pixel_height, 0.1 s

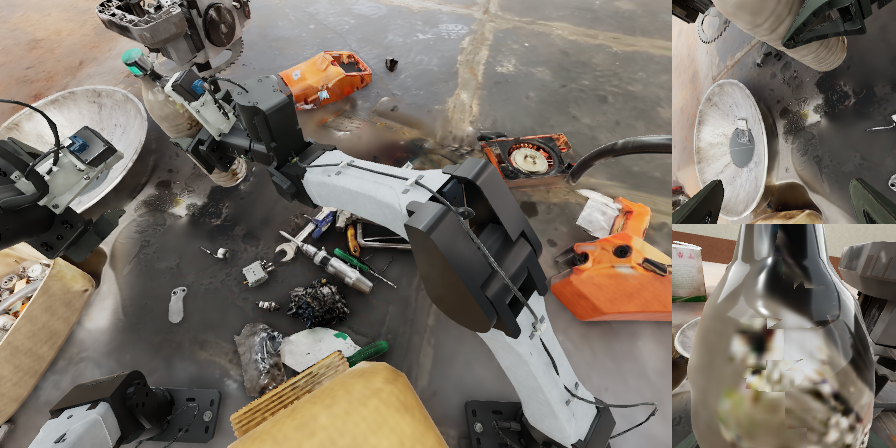R -250 358 379, -91 9 41, 40 -14 91, 74. L -335 324 222, -5 69 73, 65 57 -50, 88. Camera 563, -2 88 47, 100 2 0

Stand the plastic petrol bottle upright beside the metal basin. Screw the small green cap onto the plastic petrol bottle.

R164133197493497507490 L073204224496487501501
